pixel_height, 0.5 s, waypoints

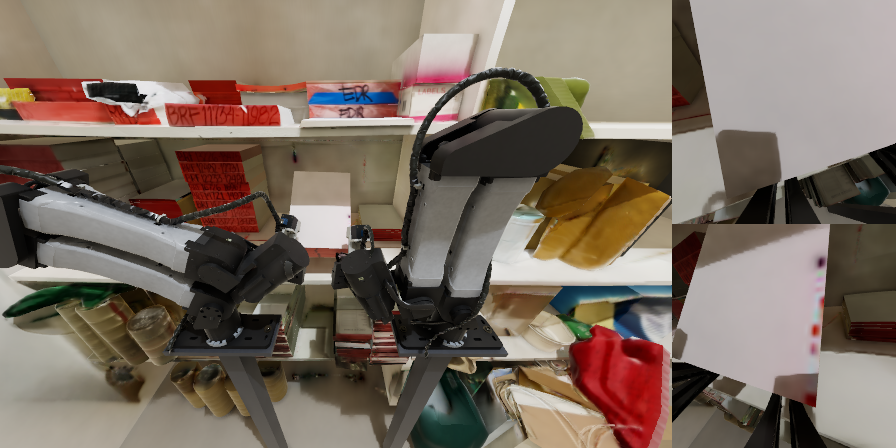R 13 326 402, -36 16 92, 92 19 33, 10. L -96 324 404, 25 37 90, 96 2 -28, 9. Camera 413, 0 49 87, 100 0 0

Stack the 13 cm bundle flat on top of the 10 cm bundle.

R343233158507518527501 L292231163515497481501
